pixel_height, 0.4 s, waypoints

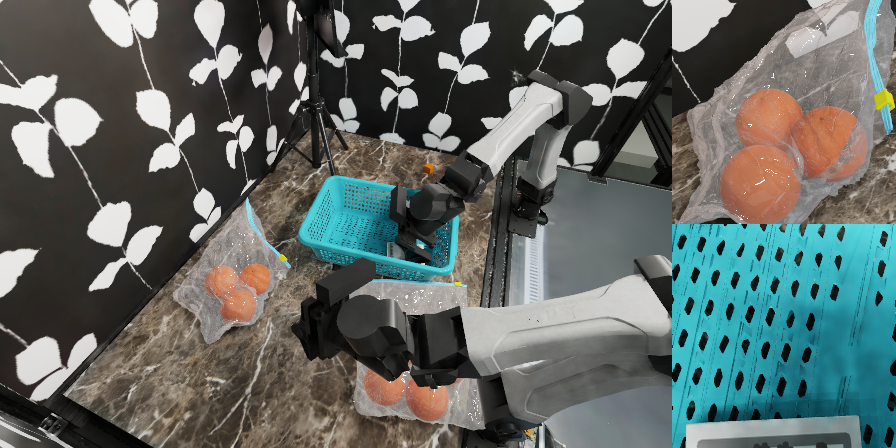R 190 656 564, -52 85 11, 16 -3 99, 73. L -49 531 293, -69 33 64, 72 23 66, 39. Camera 677, 0 70 71, 100 0 0

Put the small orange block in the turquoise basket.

R416221123498502503501 L306325146500500500499
